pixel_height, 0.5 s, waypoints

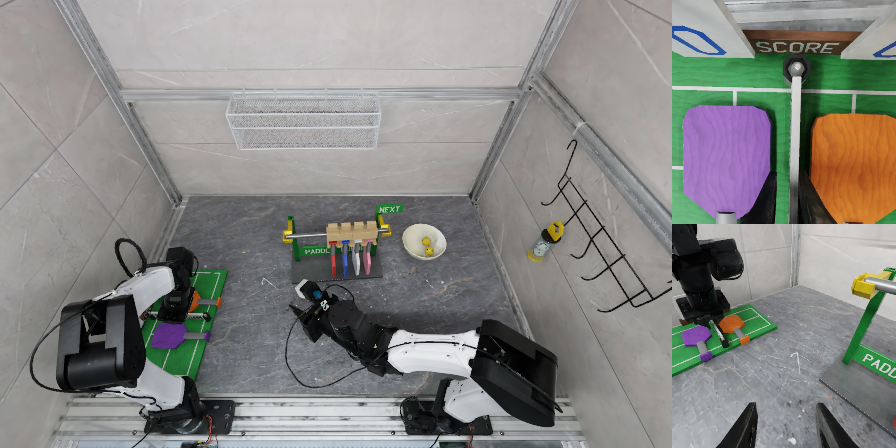R -90 716 348, -74 27 62, 64 -1 77, 43. L -453 848 373, -38 92 0, 3 1 100, 15. Camera 890, 0 77 64, 100 0 0

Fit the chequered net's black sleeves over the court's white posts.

R300302174500500500501 L194295122505529511554
